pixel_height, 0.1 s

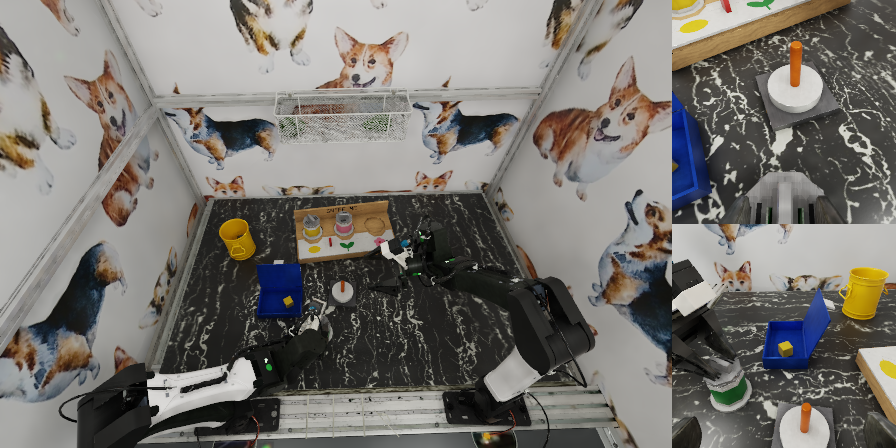R 82 705 421, -98 20 -5, -5 -1 100, 90. L -57 799 317, 31 54 78, 92 3 -39, 39. Camera 878, -1 77 64, 100 1 0

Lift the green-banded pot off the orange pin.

R370272173500500500501 L318322084501497497501
